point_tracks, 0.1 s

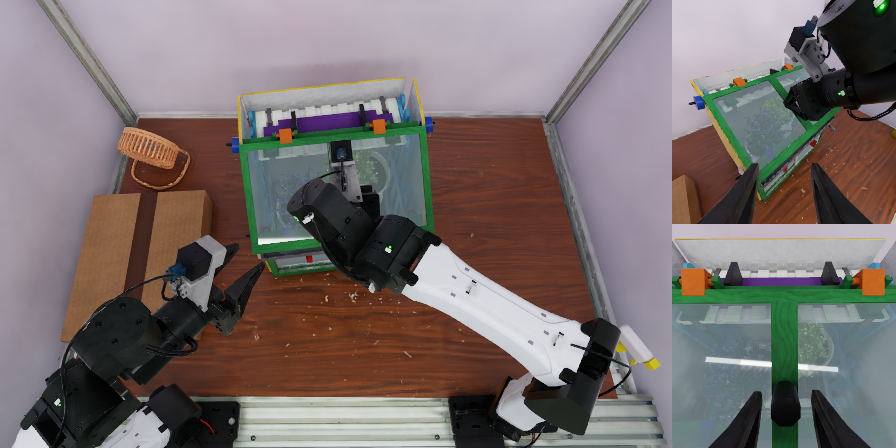R 8 -54 673, -8 -50 86, 99 -11 3, 43. L -129 51 567, 59 -61 52, 80 55 -26, 46. Camera 875, -1 -42 -91
0: (348.5, 227.7, 0.570)
1: (321.8, 193.7, 0.672)
2: (359.1, 189.6, 0.674)
10: (176.7, 323.4, 0.504)
11: (262.1, 273.8, 0.558)
12: (227.9, 247.4, 0.575)

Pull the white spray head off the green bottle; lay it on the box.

0: (352.3, 235.2, 0.555)
1: (324.6, 199.6, 0.658)
2: (363.3, 195.1, 0.660)
10: (175.9, 322.4, 0.503)
11: (260.8, 271.7, 0.558)
12: (226.0, 245.7, 0.575)
